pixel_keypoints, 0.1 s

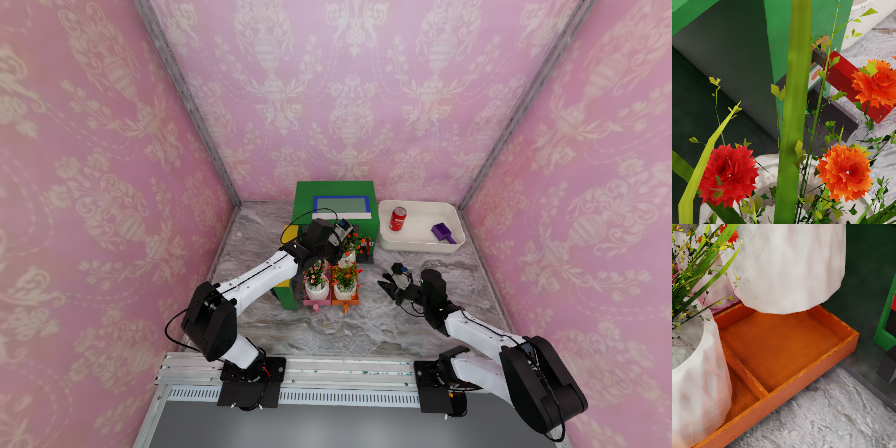R 167 198 825, -73 -21 65, 62 -60 50, 31. L 17 82 830, 52 -1 86, 71 56 -43, 20. Camera 889, 0 -63 -78

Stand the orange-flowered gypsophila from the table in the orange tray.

R578604500544589503549578497 L487543524508544525502537519
